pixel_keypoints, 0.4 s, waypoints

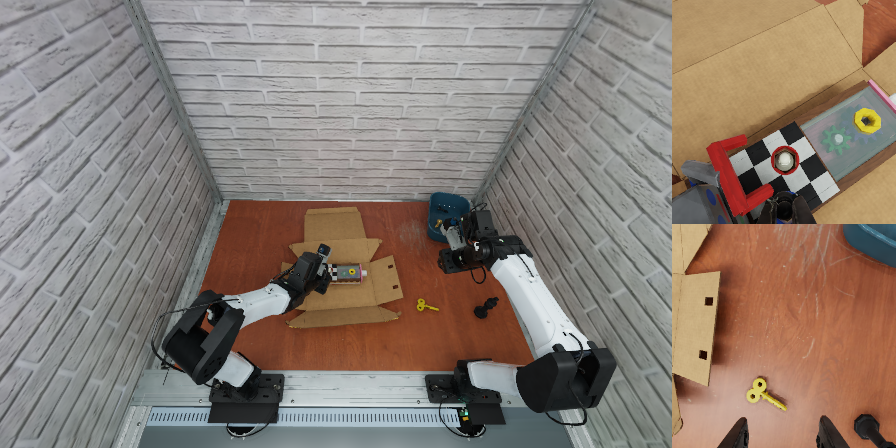R 330 114 808, -9 25 96, 98 -14 12, 42. L -40 163 917, 34 -9 94, 88 37 -29, 8. Camera 901, 1 -63 -78

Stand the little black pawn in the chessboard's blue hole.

R632549500599559499620554500 L473589501491576503486572500
